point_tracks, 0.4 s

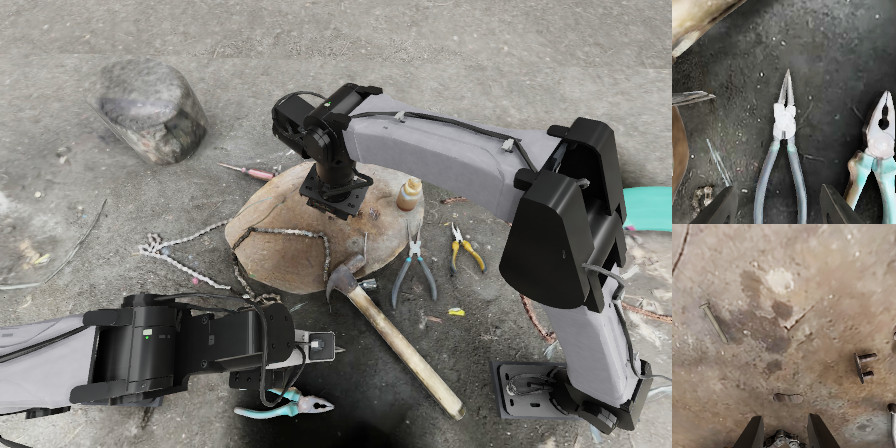R -5 -26 581, -4 38 92, 91 38 -12, 29. L -75 191 476, 41 34 85, 1 93 -38, 55. Camera 808, 0 -40 -92
0: (335.5, 177.6, 0.470)
1: (321.7, 205.5, 0.584)
2: (345.0, 215.2, 0.578)
10: (235.1, 346.1, 0.375)
11: (286.6, 372.8, 0.462)
12: (289.0, 321.2, 0.490)

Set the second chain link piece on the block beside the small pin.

0: (332.6, 184.5, 0.493)
1: (322.3, 212.1, 0.606)
2: (344.8, 220.9, 0.598)
10: (235.1, 346.1, 0.375)
11: (286.5, 372.7, 0.462)
12: (288.9, 321.4, 0.490)
